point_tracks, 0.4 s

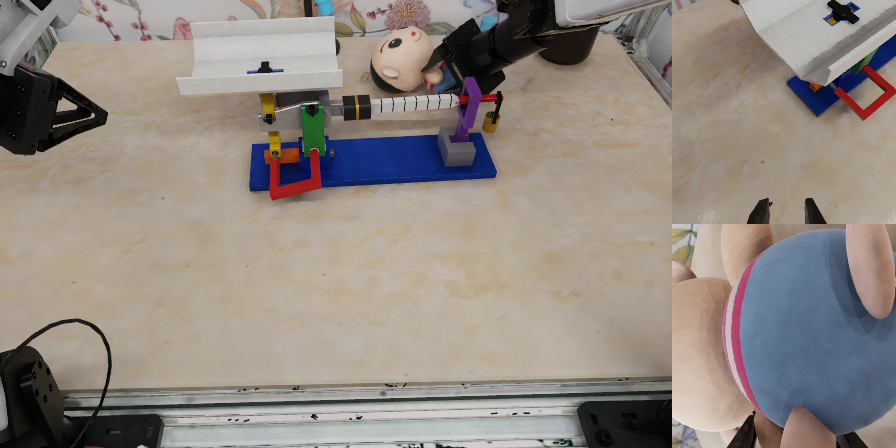R 162 -232 738, -48 7 88, 56 79 24, 44. L -248 -111 456, 41 -7 91, 84 42 -34, 21. Camera 481, -1 -63 -77
0: (495.6, 48.9, 0.633)
1: (427.0, 61.8, 0.730)
2: (447.3, 96.4, 0.745)
10: (-58.2, 89.0, 0.347)
11: (99.3, 119.6, 0.449)
12: (72.4, 105.6, 0.463)

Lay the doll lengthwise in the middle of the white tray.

0: (492.5, 44.6, 0.631)
1: (425.7, 56.8, 0.730)
2: (445.7, 91.4, 0.746)
10: (-58.3, 88.8, 0.347)
11: (99.4, 119.5, 0.449)
12: (72.2, 105.3, 0.464)
